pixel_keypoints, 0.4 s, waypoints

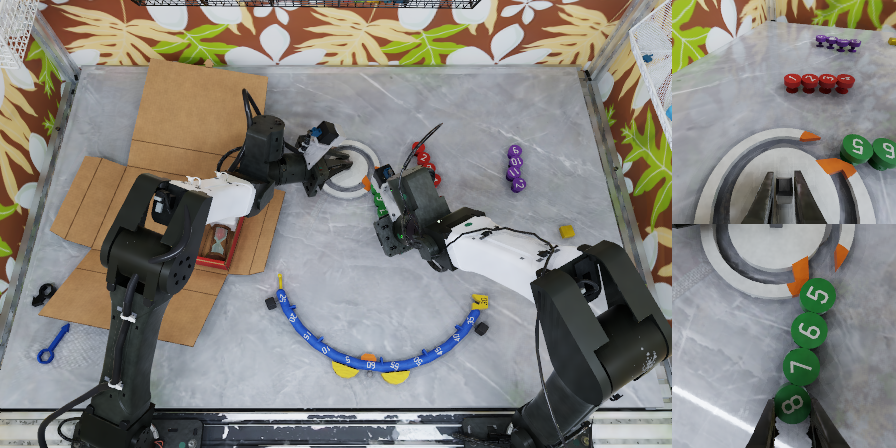R 101 3 908, -24 -5 97, 89 -40 20, 24. L 17 -121 951, 88 -17 45, 36 85 -38, 11. Camera 854, 0 -41 -91

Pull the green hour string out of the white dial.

R581516495551513499560506494 L452418500511414502507401498
